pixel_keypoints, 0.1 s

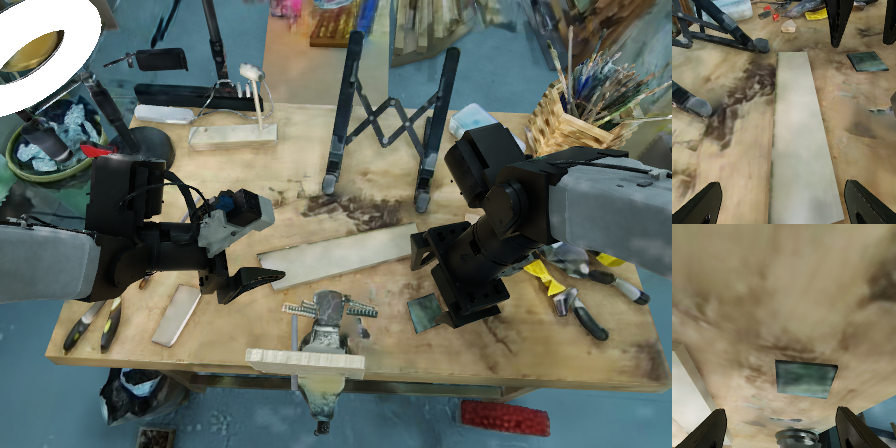R 122 88 563, -30 50 81, 34 85 -39, 73. L -87 31 577, 83 4 56, 24 88 -41, 80. Camera 570, 2 -50 -87

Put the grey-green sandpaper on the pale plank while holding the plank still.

R655537484581548488614652487 L342550519439603519426504524
